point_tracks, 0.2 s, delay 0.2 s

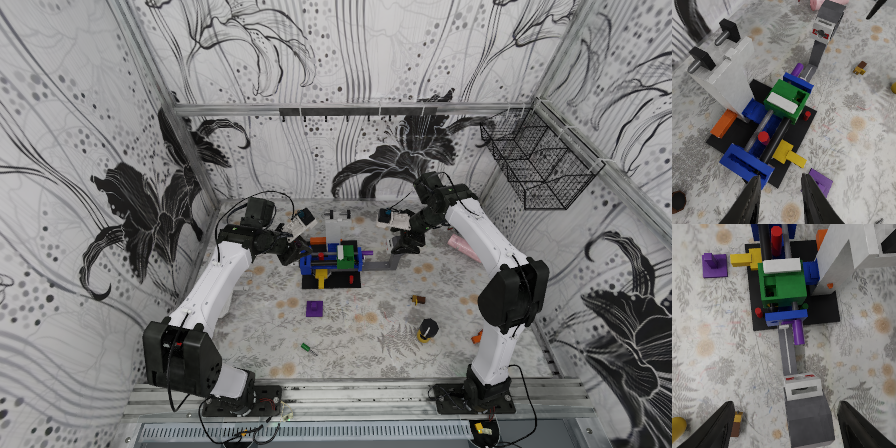R 177 47 849, -50 47 72, 10 -80 59, 78. L -87 66 804, 62 17 77, 51 66 -56, 29. Camera 895, -1 -64 -77
0: (424.6, 220.6, 0.762)
1: (395.6, 253.9, 0.820)
2: (395.0, 226.7, 0.878)
10: (271.5, 242.0, 0.712)
11: (309.0, 253.4, 0.790)
12: (301.4, 241.4, 0.817)

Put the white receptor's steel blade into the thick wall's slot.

0: (445.6, 224.2, 0.751)
1: (415.2, 255.0, 0.821)
2: (416.0, 228.9, 0.871)
10: (271.5, 242.0, 0.712)
11: (309.1, 253.5, 0.790)
12: (301.3, 241.3, 0.817)
